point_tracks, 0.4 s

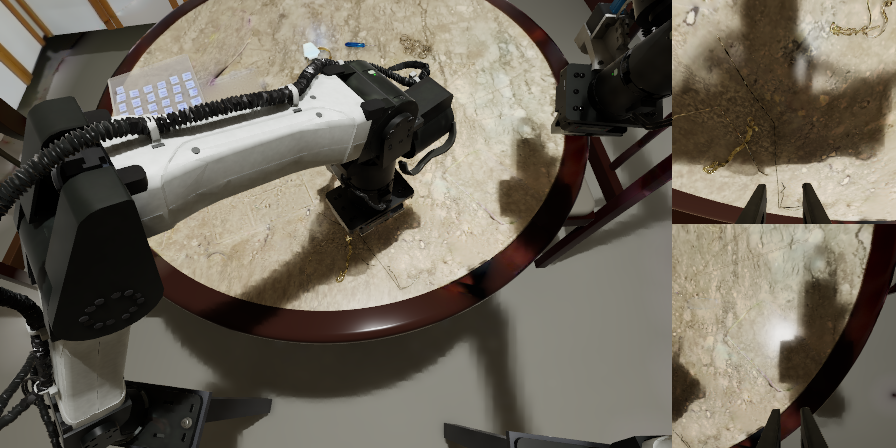R 304 -130 468, 3 11 99, 99 10 -4, 13. L 51 -3 541, 7 43 90, 85 -50 17, 24. Camera 549, -6 -45 -89
0: (638.9, 79.1, 0.349)
1: (551.7, 125.2, 0.469)
2: (577.1, 127.3, 0.467)
10: (369.8, 180.1, 0.433)
11: (380.7, 215.1, 0.544)
12: (357.0, 229.3, 0.537)

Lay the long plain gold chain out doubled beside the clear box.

0: (642.9, 84.9, 0.347)
1: (556.2, 132.2, 0.467)
2: (581.5, 134.0, 0.465)
10: (369.1, 182.4, 0.434)
11: (377.8, 219.1, 0.545)
12: (354.6, 232.6, 0.536)
